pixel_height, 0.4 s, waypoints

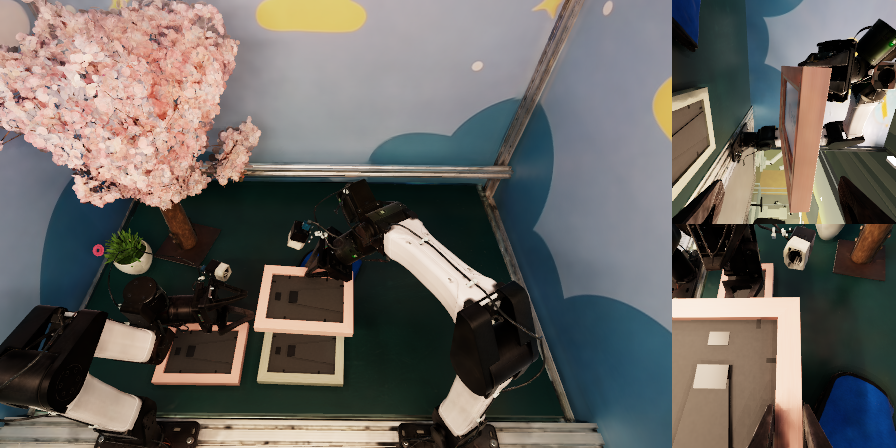R -49 661 421, -72 70 -1, 3 4 100, 21. L -189 698 354, 100 0 7, 0 -100 4, 84. Camera 868, 0 77 64, 100 0 0

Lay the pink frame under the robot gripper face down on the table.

R352287183499498496479 L236306175503496500501
